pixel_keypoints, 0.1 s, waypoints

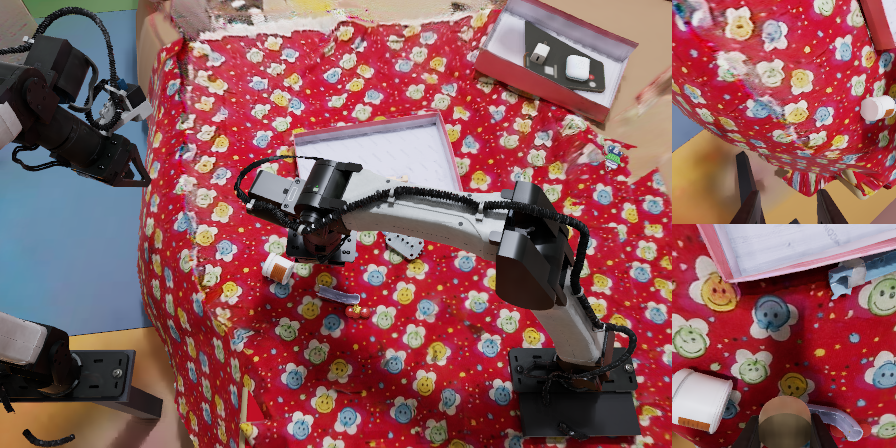R -24 49 878, -3 32 95, 100 9 0, 29. L -307 -72 821, 39 36 85, 84 25 -49, 34. Camera 894, 1 -43 -90

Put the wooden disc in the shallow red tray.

R520406525503458519527448524 L239372500314436499288424501
